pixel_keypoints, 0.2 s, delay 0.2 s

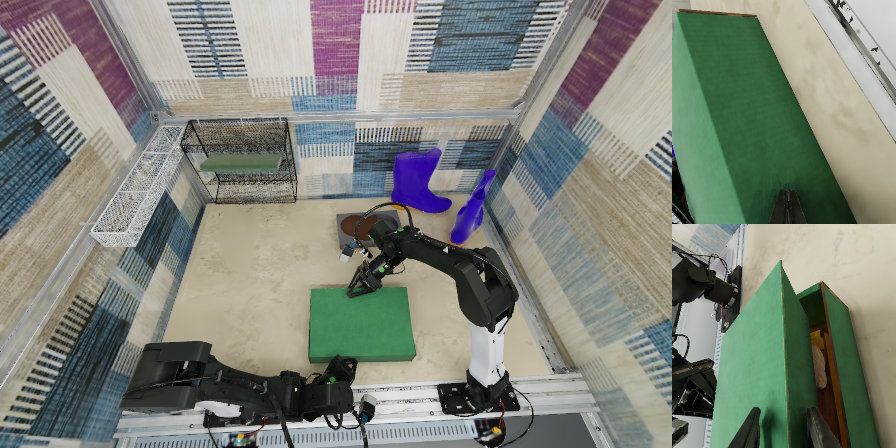R 45 196 829, -74 66 13, 4 -16 99, 29. L 46 374 760, 58 -11 81, -39 83 39, 0. Camera 878, -1 -63 -77

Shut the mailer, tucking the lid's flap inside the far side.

R545554479517608480514580517 L490746500516711500519704500
